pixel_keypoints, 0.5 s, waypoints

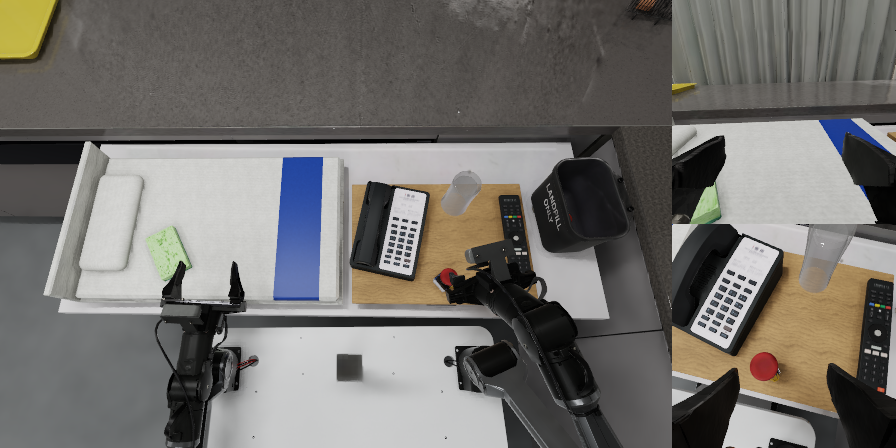R 267 95 729, -8 -22 97, 97 -26 3, 74. L -260 88 768, 3 -95 30, 100 3 -1, 99. Camera 933, -4 -33 -94

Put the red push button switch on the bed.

R653621545597594533643570540 L365655500402565500344563500
